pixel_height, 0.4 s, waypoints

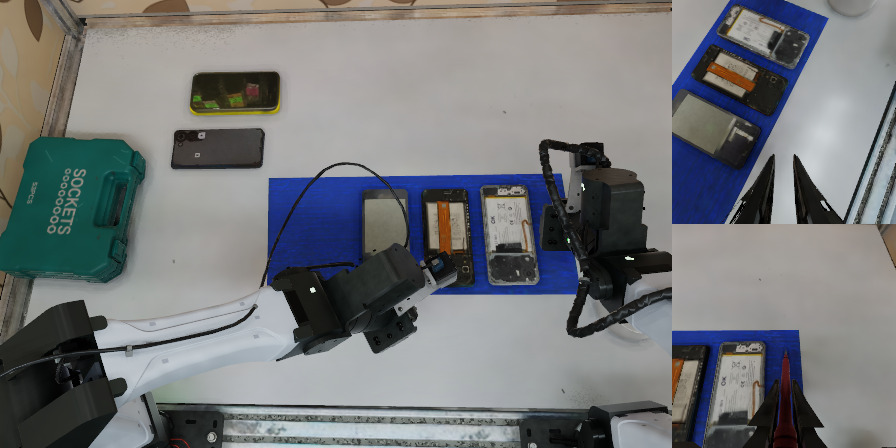R 291 777 325, 5 74 67, 100 -4 -4, 14. L 49 770 180, 48 85 23, 43 -1 -90, 21. Camera 847, -6 93 37, 100 6 0

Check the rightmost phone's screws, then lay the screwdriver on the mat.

R562212062510502503495 L403306074499501501499
